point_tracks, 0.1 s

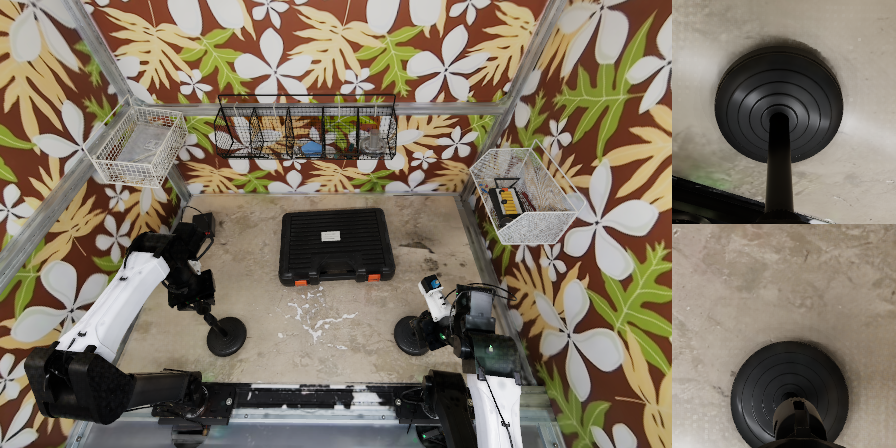R 224 235 710, -16 12 98, 95 -26 18, 74. L -339 207 754, 6 67 74, 92 -33 23, 36. Camera 889, -2 -62 -79
0: (455.5, 332.5, 0.593)
1: (410.6, 326.9, 0.702)
2: (445.0, 314.5, 0.719)
10: (184.4, 279.4, 0.666)
11: (215.8, 299.9, 0.761)
12: (193.7, 308.4, 0.748)

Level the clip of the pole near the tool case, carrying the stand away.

0: (460.8, 328.3, 0.568)
1: (413.4, 323.3, 0.677)
2: (449.2, 310.5, 0.695)
10: (184.5, 279.4, 0.666)
11: (213.7, 300.7, 0.759)
12: (196.0, 307.5, 0.749)
